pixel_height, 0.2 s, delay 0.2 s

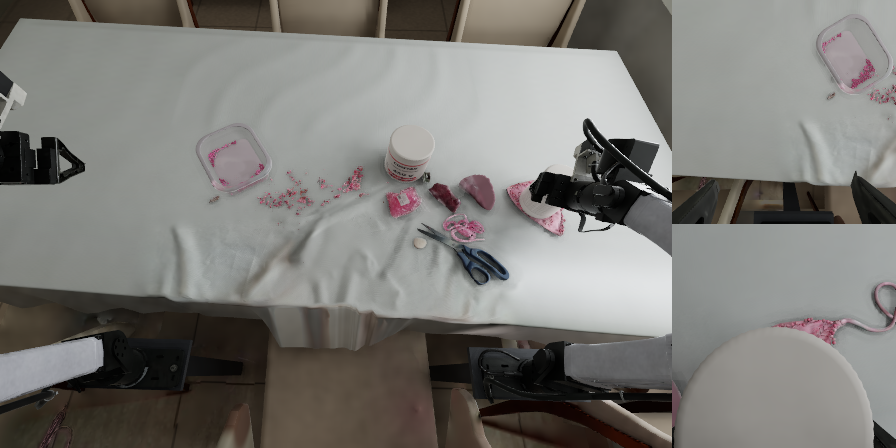R 498 628 371, 15 81 56, 96 0 -27, 92. L -443 413 288, 3 89 46, 100 -3 0, 92. Camera 712, 0 91 42, 100 0 0

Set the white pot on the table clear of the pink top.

R559186096503499499480
